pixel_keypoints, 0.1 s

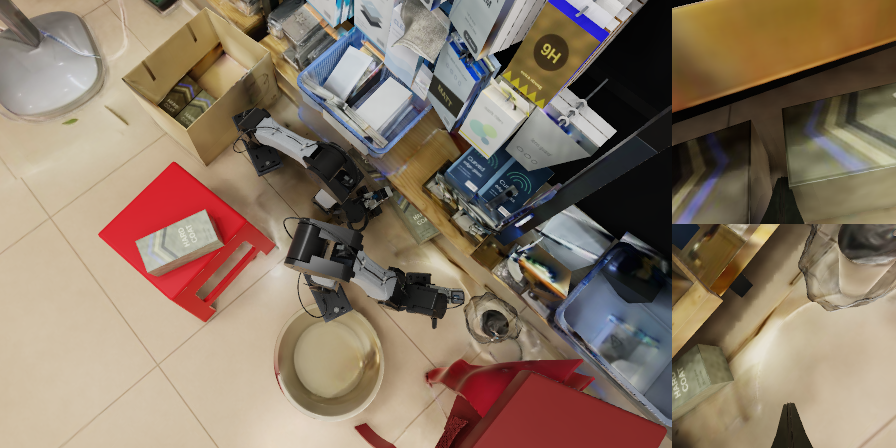R 255 174 1134, 59 1 81, 0 100 -1, 0. L 166 -96 1338, 87 -39 31, 43 90 -5, 0. Camera 1304, 0 -28 -96

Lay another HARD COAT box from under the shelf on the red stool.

R575606500 L522472500557460501554450501
